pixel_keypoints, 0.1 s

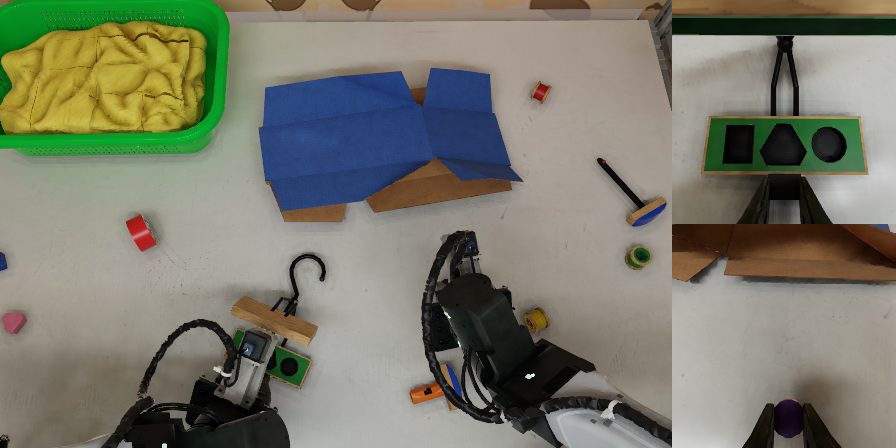R 152 86 821, -14 -36 92, 98 -20 7, 21. L -104 205 801, 25 -26 93, 92 36 -15, 22. Camera 834, -1 -40 -92

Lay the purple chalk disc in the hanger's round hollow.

R645667500605597501620593499 L406808494434717498419715491
